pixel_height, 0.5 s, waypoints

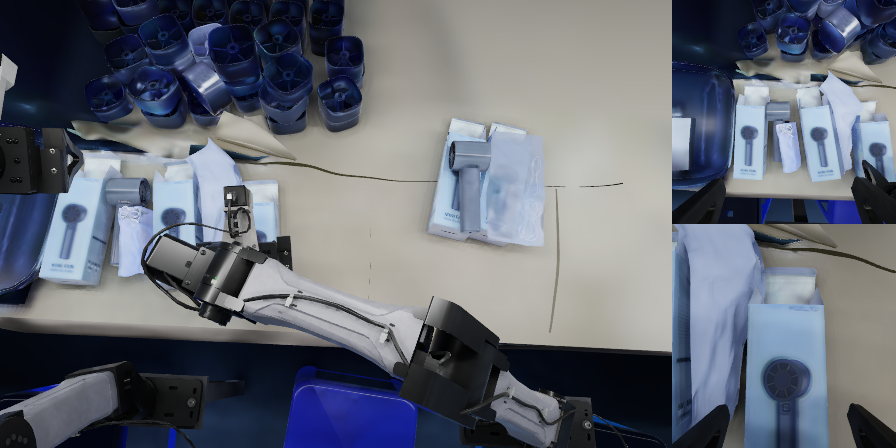R -134 716 191, -2 85 52, 100 -2 7, 89. L -354 493 243, 1 88 47, 100 0 -2, 92. Camera 802, 0 95 31, 100 0 0

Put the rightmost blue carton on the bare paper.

R254253070500500500496
